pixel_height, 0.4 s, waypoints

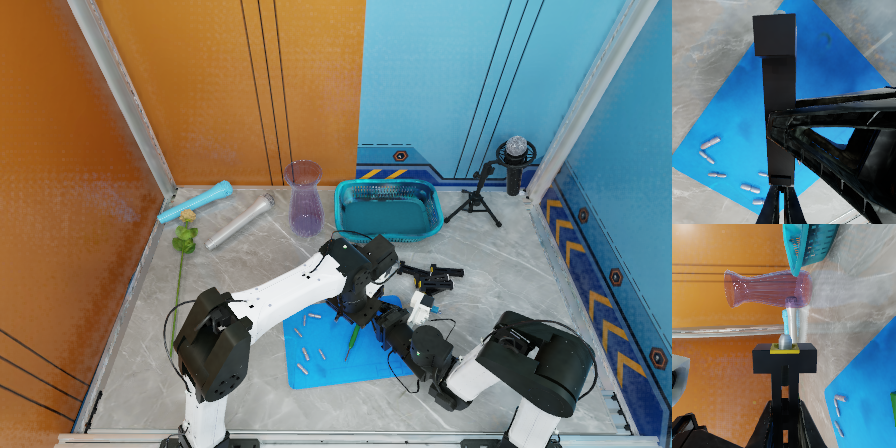R 84 791 420, -56 11 82, 8 99 -8, 16. L 45 782 387, 10 99 10, 75 -1 -66, 4. Camera 900, 0 77 64, 100 -1 0

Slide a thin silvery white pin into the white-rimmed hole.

R372303110501501500484 L355316118500500500518
